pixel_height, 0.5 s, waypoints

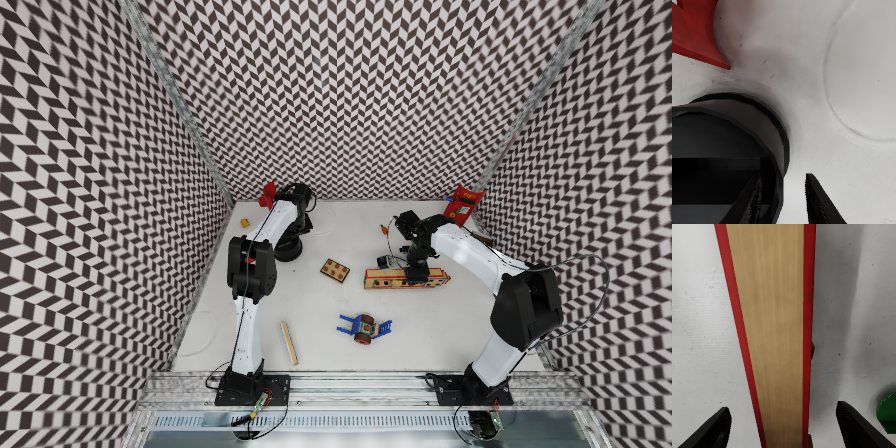R 238 702 357, 2 100 1, -2 -1 100, 75. L -156 725 540, -11 96 24, 90 -1 43, 32. Camera 797, -1 78 63, 100 1 0

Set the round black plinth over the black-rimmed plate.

R409273095500500500501 L298235063498500500499
